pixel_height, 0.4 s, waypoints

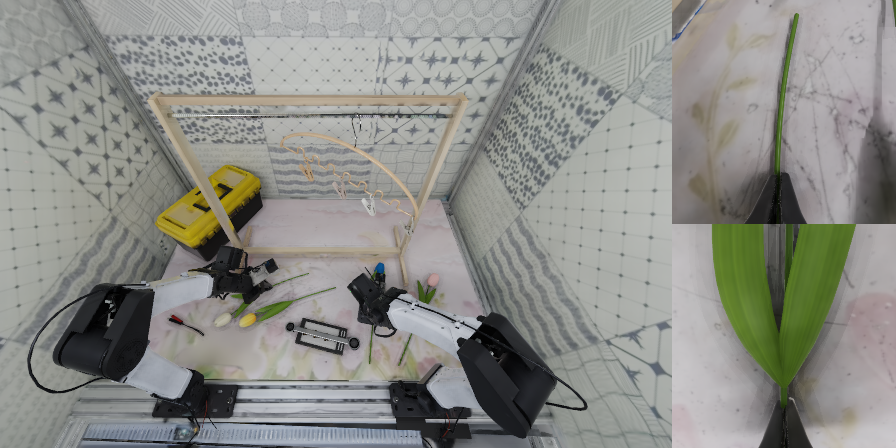R 122 779 260, 6 96 29, 98 -1 -19, 2. L -229 780 351, 51 82 27, 47 0 -88, 4. Camera 794, 0 78 63, 100 0 0

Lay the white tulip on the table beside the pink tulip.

R374312038498500502498 L264286037496499506496
